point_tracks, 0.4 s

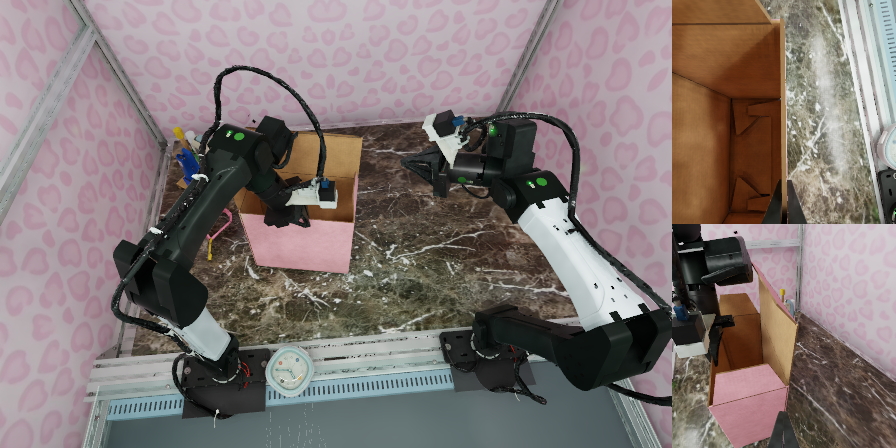R 138 -119 690, -89 -17 43, 39 -78 49, 0. L -66 -2 754, 47 54 70, -9 82 -57, 2. Camera 869, -3 -52 -85
0: (471.4, 169.5, 0.639)
1: (405.2, 166.4, 0.685)
2: (408.2, 159.3, 0.695)
10: (271.3, 188.8, 0.670)
11: (304.5, 227.3, 0.748)
12: (305.9, 218.6, 0.760)

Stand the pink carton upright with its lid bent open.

0: (472.5, 168.3, 0.634)
1: (405.7, 164.6, 0.679)
2: (408.8, 157.3, 0.689)
10: (269.5, 187.5, 0.658)
11: (305.4, 223.7, 0.738)
12: (306.8, 215.7, 0.749)
